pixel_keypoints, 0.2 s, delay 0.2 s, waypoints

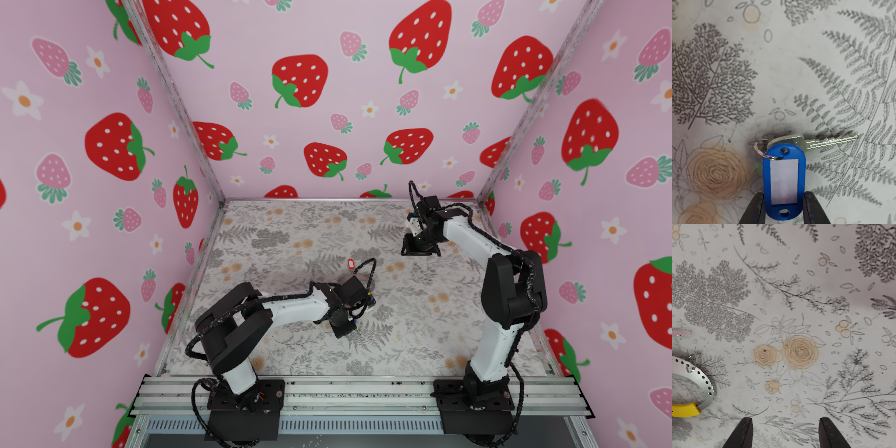R 248 99 932, -25 46 85, 96 4 26, 38. L 28 313 856, 22 54 81, 42 70 -58, 21. Camera 888, 0 -63 -77

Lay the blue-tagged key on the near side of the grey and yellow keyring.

R591522500564543499581543501 L503628523512649526509640512
